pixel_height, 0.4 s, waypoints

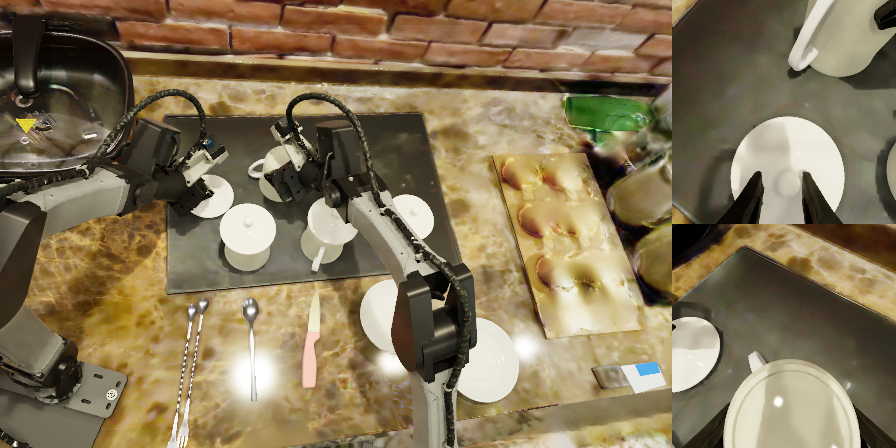R 53 782 478, -51 69 52, 72 1 70, 79. L -98 814 431, 47 78 41, 66 -1 -75, 30. Camera 862, 18 89 41, 98 -20 0

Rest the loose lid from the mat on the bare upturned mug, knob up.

R284168079500499500514 L204188049500500499470
